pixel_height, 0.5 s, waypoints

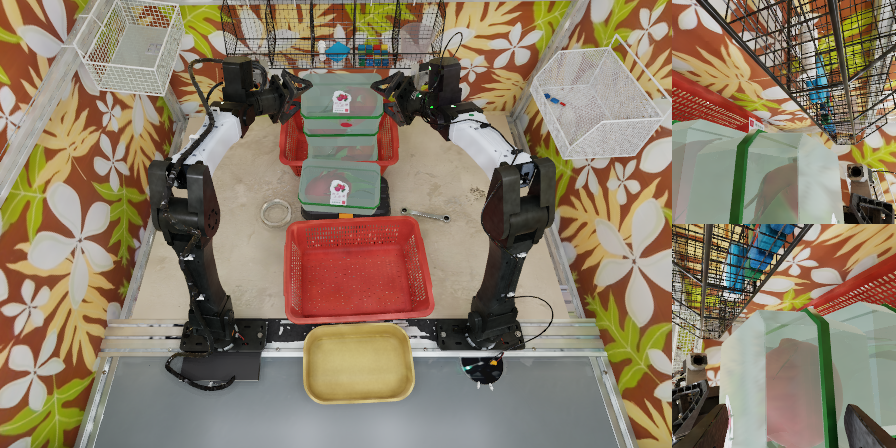R 106 623 719, -72 34 61, 43 90 0, 71. L -92 620 724, 75 33 58, 42 -90 -4, 71. Camera 887, -1 87 49, 100 1 0

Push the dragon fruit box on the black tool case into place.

R390092267504511496501 L292090272503486505501
